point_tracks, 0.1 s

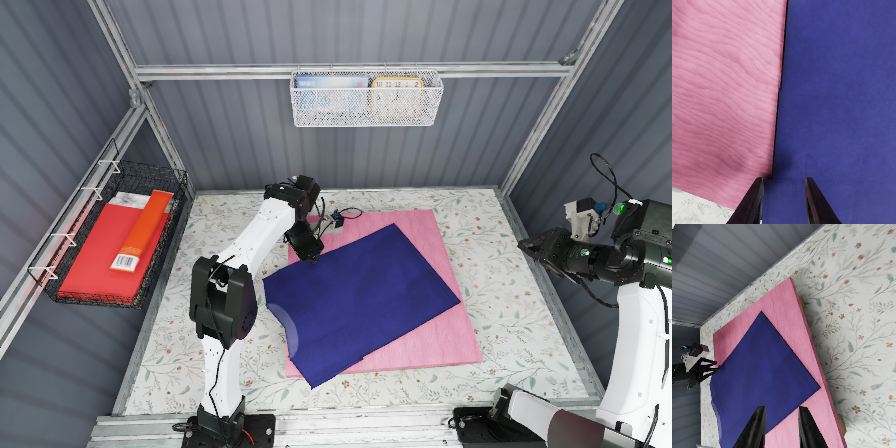R 385 48 666, -34 -10 93, 80 49 35, 24. L -66 83 889, 18 55 81, 53 64 -55, 30. Camera 882, 0 -63 -78
0: (591.3, 260.3, 0.554)
1: (521.3, 242.8, 0.658)
2: (534.3, 253.1, 0.673)
10: (299.1, 230.8, 0.792)
11: (316.0, 261.5, 0.875)
12: (306.8, 248.5, 0.903)

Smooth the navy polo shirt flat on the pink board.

0: (591.3, 260.3, 0.554)
1: (521.4, 242.9, 0.658)
2: (534.2, 253.0, 0.673)
10: (298.9, 228.7, 0.781)
11: (319.3, 258.0, 0.865)
12: (310.8, 244.0, 0.894)
